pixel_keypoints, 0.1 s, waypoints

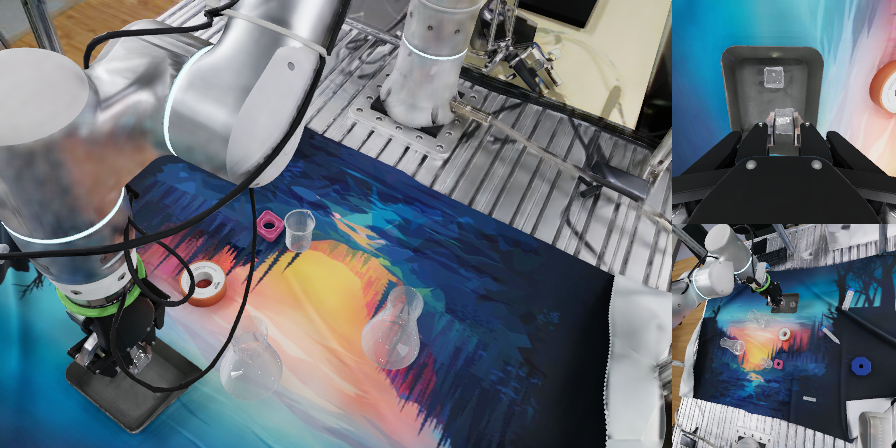R -261 173 739, -9 60 80, 54 -64 54, 19. Camera 782, 9 -60 -79

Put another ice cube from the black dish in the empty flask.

R367566372374659394382638383
